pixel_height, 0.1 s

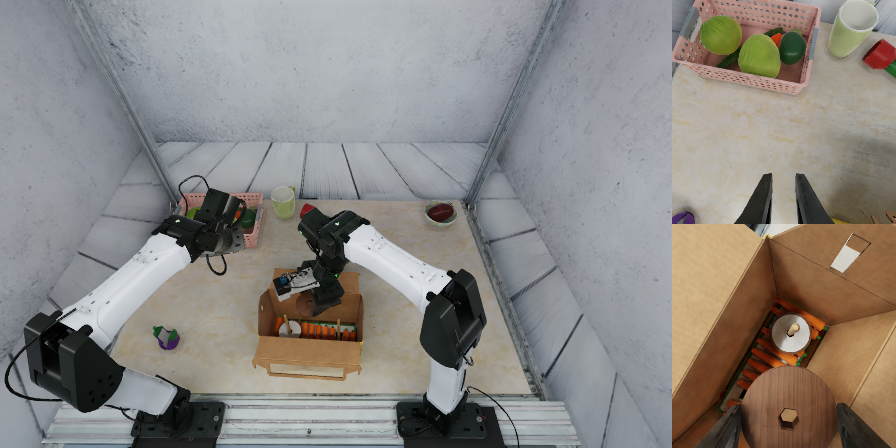R -59 681 359, -39 90 -20, -44 1 90, 65. L -276 637 506, -14 78 61, 97 0 23, 18. Camera 875, 0 75 66, 100 -1 0

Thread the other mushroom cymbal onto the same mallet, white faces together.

R303299202501496508497 L228241238500500500499
